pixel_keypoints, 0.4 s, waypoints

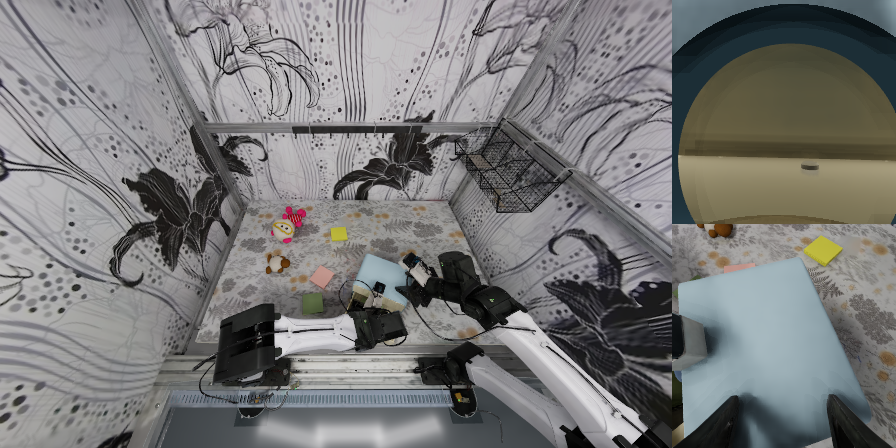R 220 185 649, -54 8 84, 66 -58 48, 66. L 115 291 686, 22 6 97, 92 32 -22, 76. Camera 799, 0 -64 -77

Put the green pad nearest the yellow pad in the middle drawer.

R602603523561612515575580524 L533650492549634492525620491
